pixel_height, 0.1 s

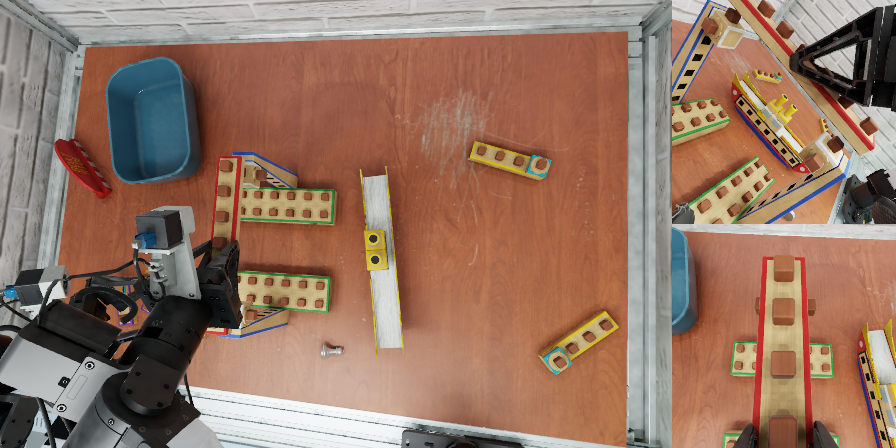R -218 432 12, 4 71 70, 100 0 -5, 31. L -340 462 -63, 88 21 43, 45 -65 -61, 93. Camera 696, -16 98 10, 99 17 0

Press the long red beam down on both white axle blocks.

R219248272506502501469 L146303227500497501501
